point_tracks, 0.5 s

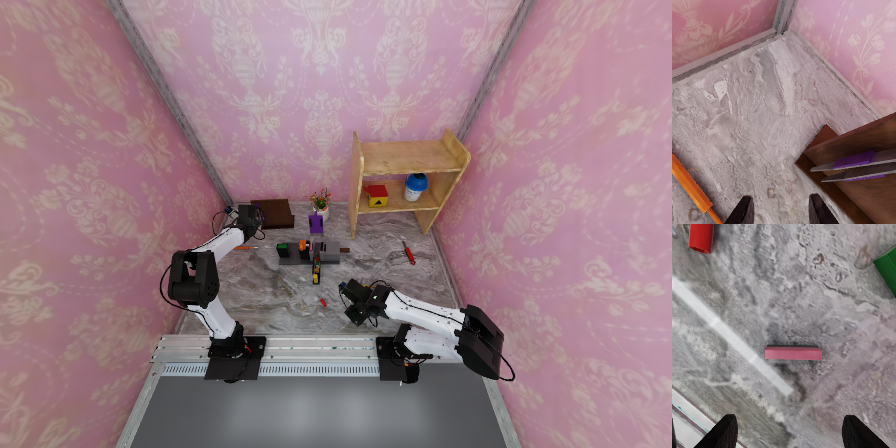R 80 337 802, -18 47 86, 70 -55 45, 65. L -416 4 961, -41 -10 90, 65 -73 21, 35. Camera 898, 0 -62 -79
0: (365.9, 306.3, 0.698)
1: (349.3, 318.4, 0.783)
2: (363.4, 302.3, 0.821)
10: (248.2, 227.9, 0.853)
11: (251.9, 220.5, 0.967)
12: (243.2, 229.1, 0.956)

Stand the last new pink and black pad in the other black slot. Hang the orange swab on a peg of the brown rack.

0: (363.9, 304.2, 0.698)
1: (345.2, 313.9, 0.785)
2: (359.9, 298.2, 0.823)
10: (242.7, 224.8, 0.873)
11: (245.4, 228.4, 0.988)
12: (239.5, 238.5, 0.961)
